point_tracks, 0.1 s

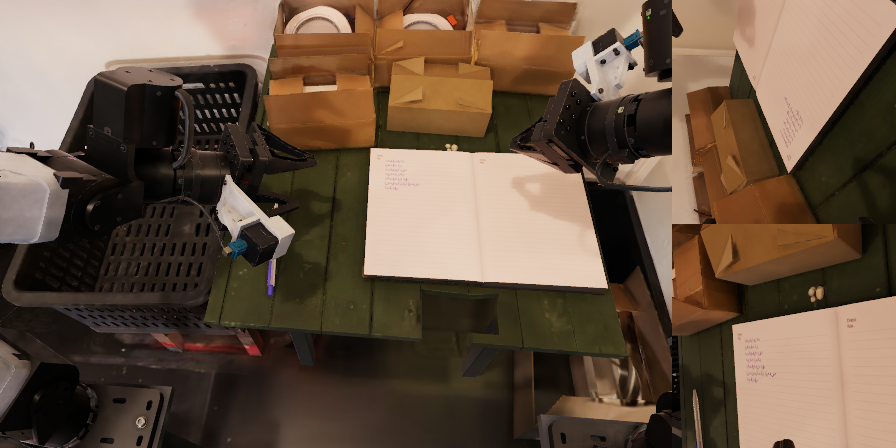R 211 -93 540, -47 -4 88, 79 43 43, 0. L -46 -49 553, 86 -1 51, -35 71 61, 64. Camera 550, -4 -52 -85
0: (626.9, 128.1, 0.434)
1: (515.4, 138.5, 0.536)
2: (526.3, 147.4, 0.545)
10: (192.6, 178.1, 0.492)
11: (286.2, 208.5, 0.578)
12: (308.0, 153.7, 0.528)

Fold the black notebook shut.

0: (658.3, 129.6, 0.448)
1: (538.3, 130.3, 0.542)
2: (546.7, 139.5, 0.552)
10: (215.4, 188.3, 0.502)
11: (304.6, 214.1, 0.589)
12: (329.1, 165.7, 0.532)
